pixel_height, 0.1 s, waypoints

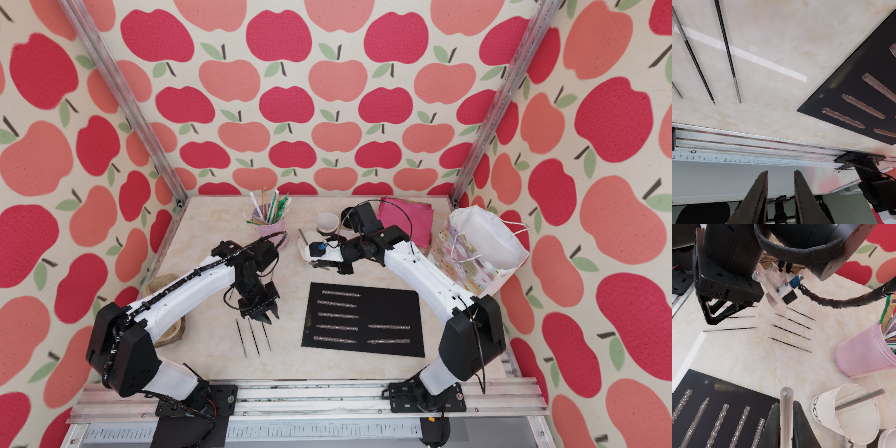R -44 665 399, -81 59 1, -18 -28 94, 7. L -161 762 284, 31 92 -25, 86 -16 49, 18. Camera 890, 1 78 63, 100 -1 0

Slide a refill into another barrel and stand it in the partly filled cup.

R309238247474551505493 L265328059531500537501
